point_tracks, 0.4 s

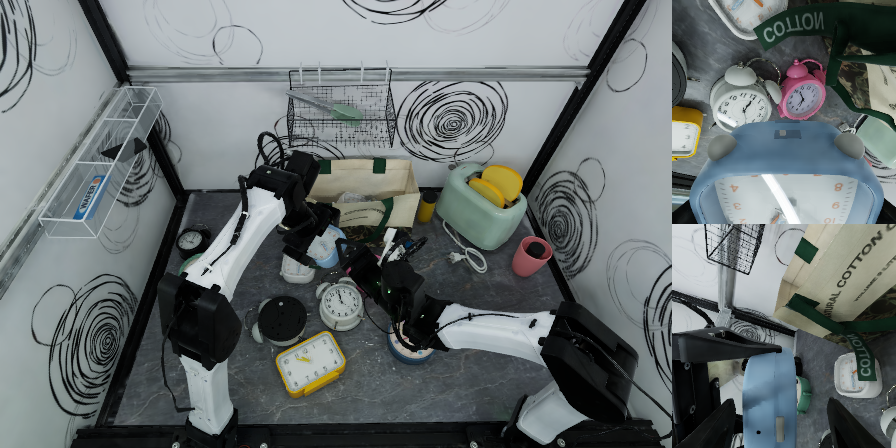R 24 58 799, -56 -56 61, 38 49 79, 68. L -29 45 816, 37 47 80, 52 -82 24, 90. Camera 886, 0 -64 -77
0: (381.3, 286.9, 0.725)
1: (339.3, 241.5, 0.765)
2: (353.6, 258.8, 0.834)
10: (298.6, 217.9, 0.720)
11: (335.9, 223.8, 0.829)
12: (309.8, 264.7, 0.802)

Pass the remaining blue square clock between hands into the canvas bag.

0: (373.4, 277.0, 0.737)
1: (332.0, 232.4, 0.772)
2: (346.0, 249.5, 0.843)
10: (298.9, 218.2, 0.722)
11: (334.2, 227.2, 0.829)
12: (311.7, 262.2, 0.805)
